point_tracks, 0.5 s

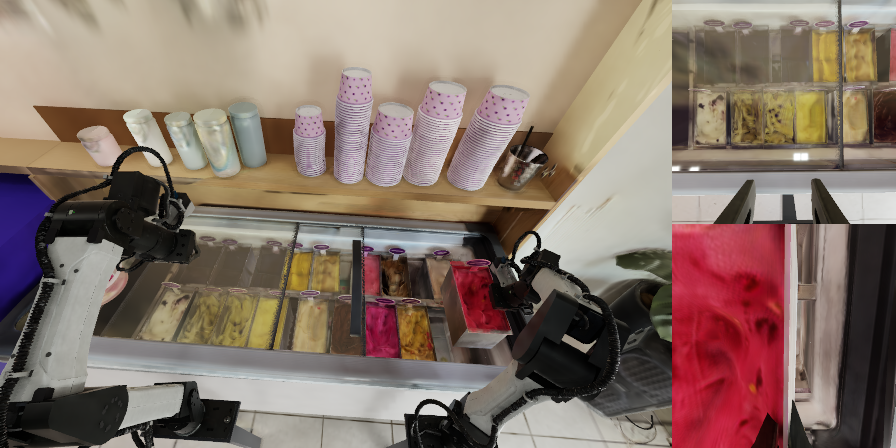R 476 236 801, -2 46 89, 100 6 -1, 5. L -340 64 611, 2 28 96, 100 6 -4, 37. Camera 836, 3 -68 -73
0: (519.5, 293.3, 0.695)
1: (490.1, 302.1, 0.802)
2: (498.3, 302.6, 0.801)
10: (152.0, 240.3, 0.496)
11: (199.9, 252.9, 0.610)
12: (175.8, 251.3, 0.612)

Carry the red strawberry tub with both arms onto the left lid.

0: (527.0, 267.6, 0.620)
1: (492.8, 283.1, 0.723)
2: (500.0, 283.8, 0.724)
10: (208.7, 256.0, 0.499)
11: (245.3, 260.7, 0.616)
12: (221.1, 259.6, 0.617)
